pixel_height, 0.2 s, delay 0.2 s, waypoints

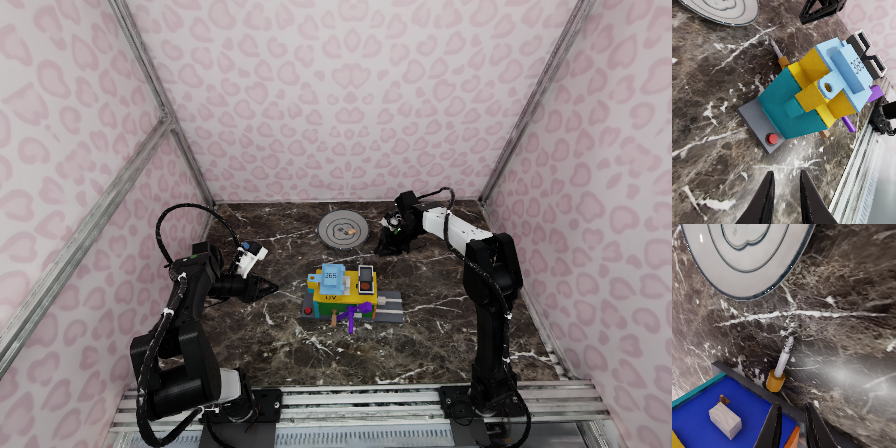R 140 787 560, -54 84 4, 84 54 2, 14. L -176 705 387, 78 58 26, 60 -56 -57, 20. Camera 874, 0 75 66, 100 0 0

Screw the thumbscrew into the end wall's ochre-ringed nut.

R368260061480533485501 L272287169500501500499
